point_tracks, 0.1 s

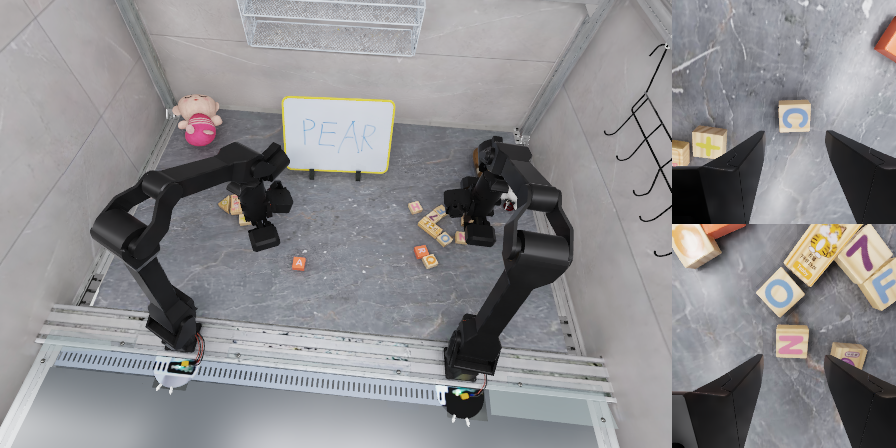R 331 7 901, -2 56 83, 13 -82 56, 43. L -187 17 884, -4 56 83, 35 78 -51, 43. Camera 819, 2 -54 -84
0: (485.2, 197.1, 0.801)
1: (468.8, 237.4, 0.883)
2: (466.8, 216.7, 0.918)
10: (253.1, 200.8, 0.785)
11: (263.6, 241.1, 0.868)
12: (257.3, 220.8, 0.901)

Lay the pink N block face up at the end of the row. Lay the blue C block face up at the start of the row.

0: (483.4, 200.7, 0.813)
1: (467.4, 240.3, 0.894)
2: (465.6, 219.4, 0.930)
10: (253.9, 204.5, 0.795)
11: (264.4, 244.1, 0.878)
12: (257.8, 223.7, 0.911)
